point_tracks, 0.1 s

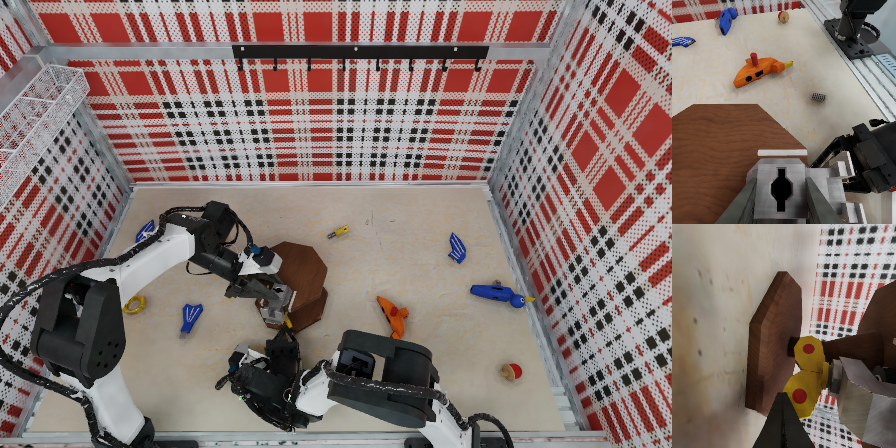R -117 247 884, -8 -52 85, -1 -85 -52, 0. L -128 140 819, 81 50 30, -23 74 -63, 30. Camera 876, 1 -64 -77
0: (283.0, 377.0, 0.782)
1: (285.3, 335.1, 0.890)
2: (284.6, 328.9, 0.879)
10: (224.8, 263.0, 0.784)
11: (271.5, 300.0, 0.804)
12: (279.3, 280.0, 0.835)

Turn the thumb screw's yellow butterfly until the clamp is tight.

0: (294.4, 368.8, 0.787)
1: (291.9, 327.9, 0.893)
2: (291.0, 321.8, 0.882)
10: (224.9, 262.9, 0.784)
11: (274.0, 293.8, 0.813)
12: (277.1, 285.8, 0.826)
